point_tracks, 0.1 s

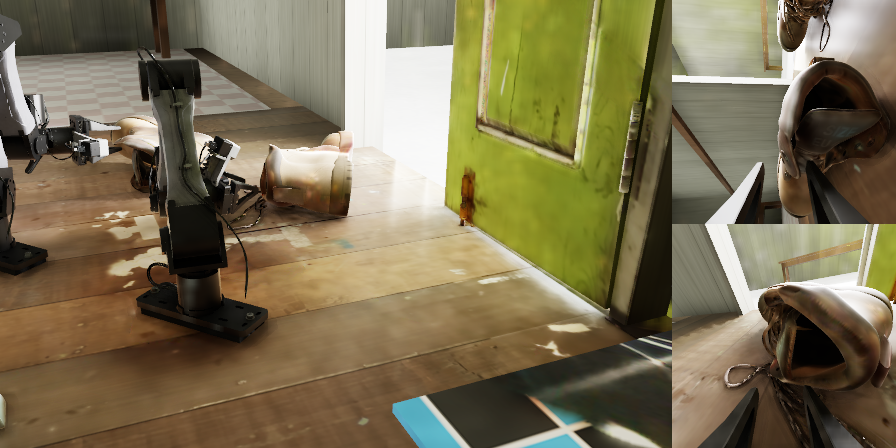R -190 -80 1370, 74 -16 65, 64 44 -63, 46. L -493 -191 1447, 84 -12 53, -5 96 29, 43. Camera 493, 0 -93 -38
0: (196.1, 193.4, 1.292)
1: (237.7, 180.1, 1.391)
2: (255.0, 192.7, 1.349)
10: (57.8, 141.3, 1.383)
11: (116.0, 152.6, 1.456)
12: (114.5, 124.3, 1.437)

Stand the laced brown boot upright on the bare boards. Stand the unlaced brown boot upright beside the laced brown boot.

0: (196.1, 193.4, 1.292)
1: (237.8, 180.1, 1.391)
2: (255.0, 192.7, 1.349)
10: (43.6, 140.7, 1.362)
11: (104.1, 153.3, 1.430)
12: (102.1, 122.3, 1.409)
